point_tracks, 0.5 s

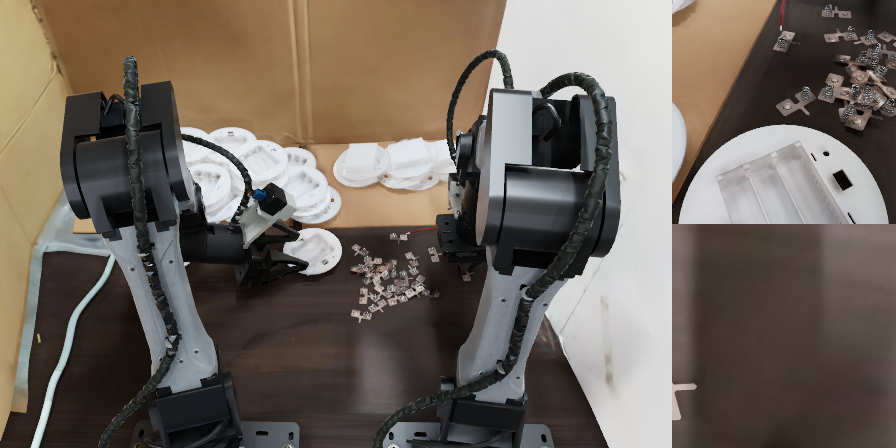R 192 62 879, 1 61 80, 100 -7 5, 10. L -60 40 885, 87 10 48, 26 73 -63, 55. Camera 719, -1 -66 -75
0: (481.0, 215.6, 0.783)
1: (456.0, 266.3, 0.878)
2: (475.6, 264.9, 0.879)
10: (217.5, 243.8, 0.827)
11: (301.2, 270.2, 0.861)
12: (290.2, 231.9, 0.908)

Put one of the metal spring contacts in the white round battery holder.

0: (481.0, 196.2, 0.754)
1: (454.4, 251.1, 0.848)
2: (471.7, 250.0, 0.850)
10: (217.3, 247.1, 0.832)
11: (299.0, 275.1, 0.869)
12: (288.0, 237.7, 0.916)
